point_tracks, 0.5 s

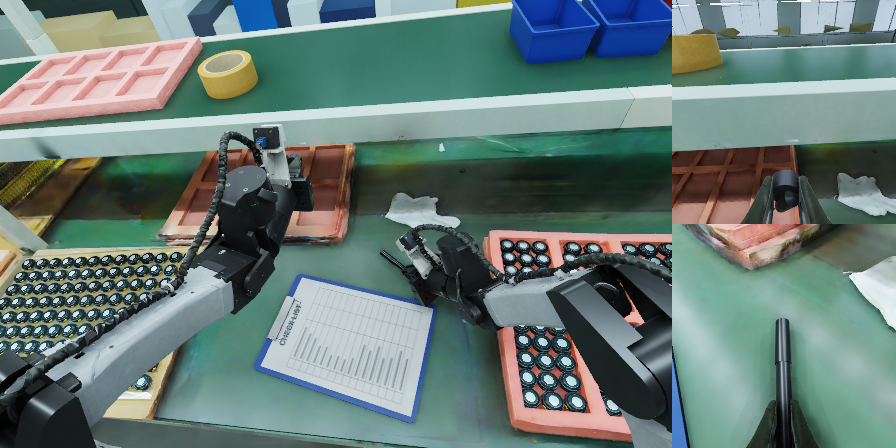R 159 104 806, -45 -7 89, 74 -58 33, 12. L -75 -106 634, 16 -71 68, 98 4 -19, 20. Camera 708, -15 -64 -75
0: (448.2, 282.8, 0.699)
1: (403.8, 275.8, 0.801)
2: (413.6, 266.8, 0.811)
10: (273.2, 210.5, 0.552)
11: (303.4, 162.4, 0.630)
12: (281.3, 162.2, 0.637)

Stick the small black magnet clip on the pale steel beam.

0: (448.5, 283.6, 0.700)
1: (405.3, 275.9, 0.803)
2: (413.0, 268.7, 0.811)
10: (271.2, 204.0, 0.547)
11: (293.2, 153.1, 0.623)
12: (281.9, 153.5, 0.627)
